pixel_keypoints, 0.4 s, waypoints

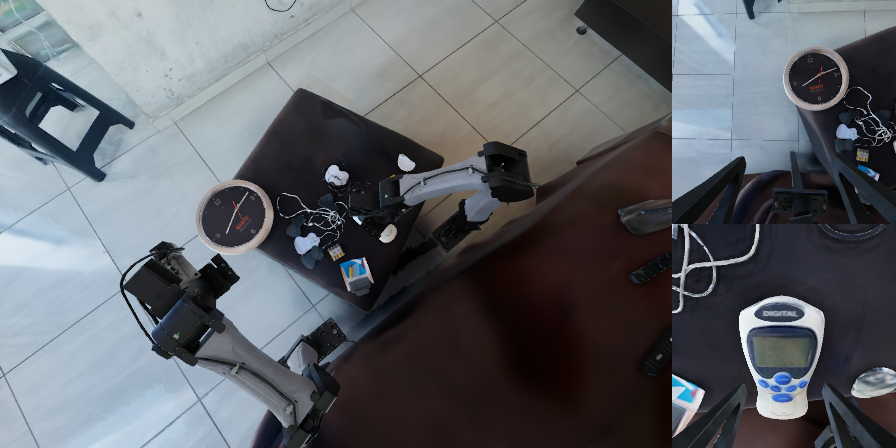R 134 -4 958, 0 25 97, 63 -75 19, 81. L -285 121 658, -29 -10 95, 76 -62 17, 92. Camera 963, 0 -25 -97

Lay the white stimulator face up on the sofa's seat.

R547484516531520513552481514 L361611500392557501347610499
